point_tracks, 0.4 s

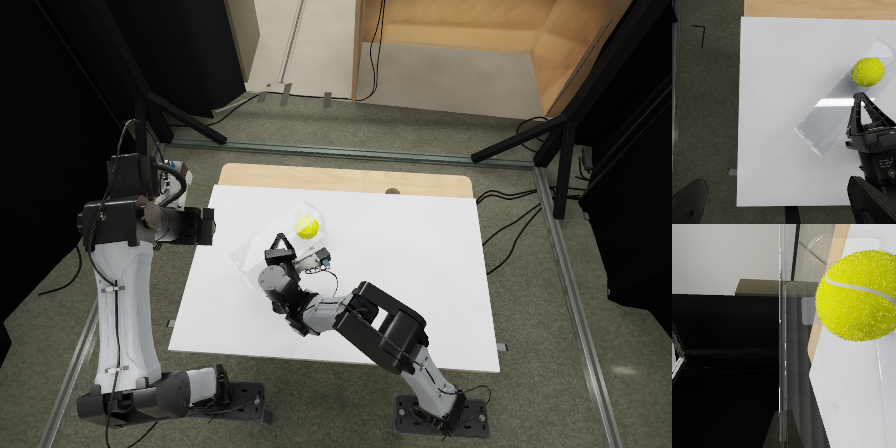R -136 34 955, -14 -78 61, 8 60 79, 3. L -289 5 759, 4 4 100, 100 4 -4, 92. Camera 962, 0 -50 -86
0: (283.7, 279.9, 0.881)
1: (280.1, 235.1, 0.946)
2: (281.9, 240.4, 0.964)
10: (159.2, 224.0, 0.639)
11: (217.4, 227.8, 0.756)
12: (161.4, 225.3, 0.761)

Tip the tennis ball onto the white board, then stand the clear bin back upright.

0: (281.4, 280.9, 0.873)
1: (279.3, 235.2, 0.936)
2: (280.9, 239.8, 0.952)
10: (159.2, 224.0, 0.639)
11: (217.4, 227.7, 0.756)
12: (161.4, 225.2, 0.761)
